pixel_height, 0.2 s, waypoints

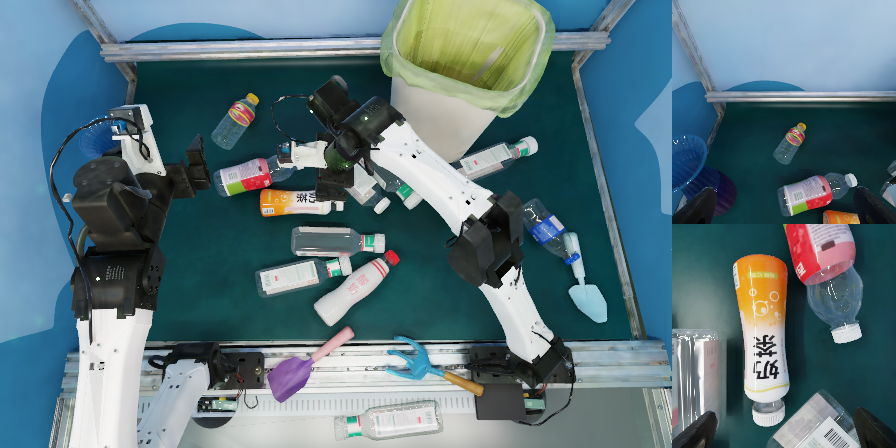R -38 758 350, -40 92 2, 0 -2 100, 90. L -263 546 309, -4 36 93, 100 0 4, 89. Camera 878, -1 95 31, 100 1 0

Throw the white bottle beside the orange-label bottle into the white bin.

R323184104496498492501 L168143332500500500501
